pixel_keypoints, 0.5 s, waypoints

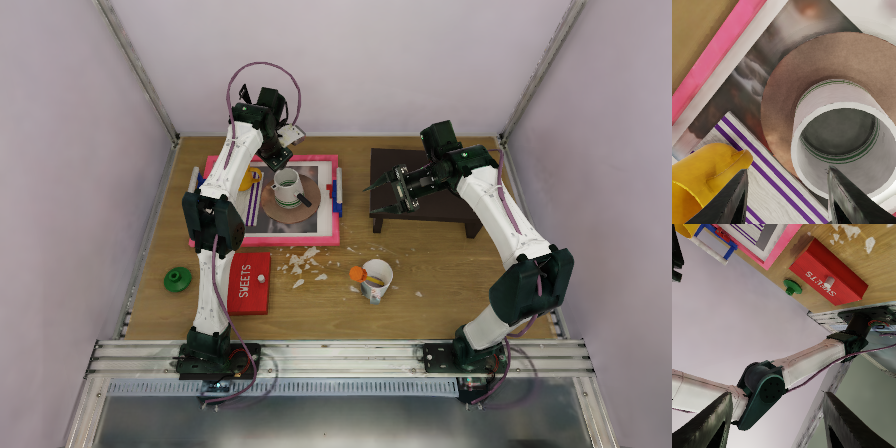R 81 -54 808, -86 29 42, 33 94 3, 40. L -164 -174 1013, 5 22 98, 70 69 -19, 34. Camera 950, 0 -51 -86

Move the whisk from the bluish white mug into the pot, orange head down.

R597446464540464470550498461 L439392415461433419446409428
